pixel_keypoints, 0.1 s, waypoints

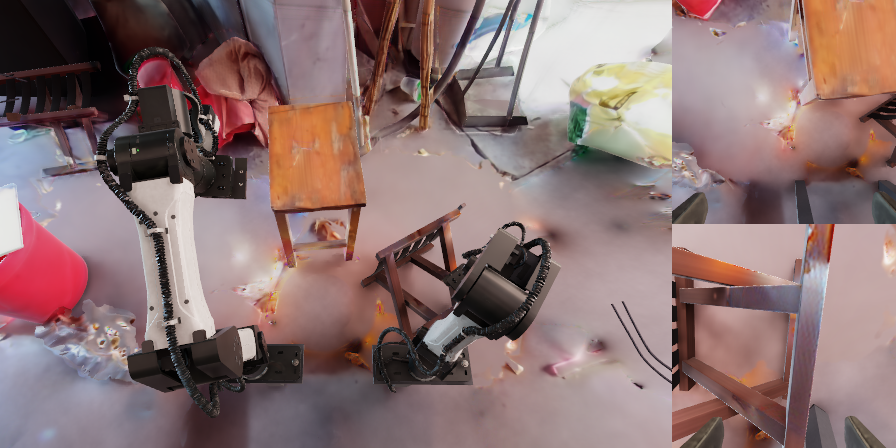R 325 178 971, 12 32 94, 59 74 -33, 70. L -217 -76 688, 0 1 100, 100 2 0, 94. Camera 821, 0 -45 -89

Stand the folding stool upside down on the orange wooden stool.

R637601520618594516639634516
